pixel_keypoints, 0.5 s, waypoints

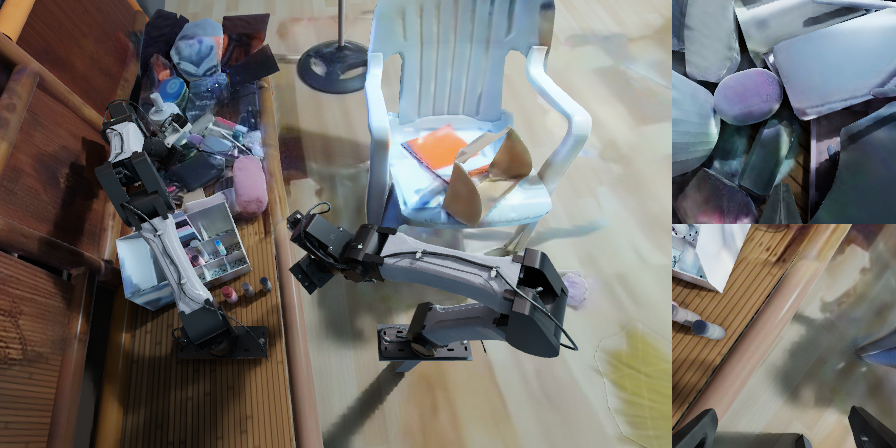R -46 78 780, -36 9 93, 71 -62 34, 91. L -463 -204 1064, 27 -1 96, 80 56 -22, 0. Camera 856, 0 -50 -87

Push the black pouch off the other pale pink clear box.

R499553500460580499498528502 L314383486347397488343392488
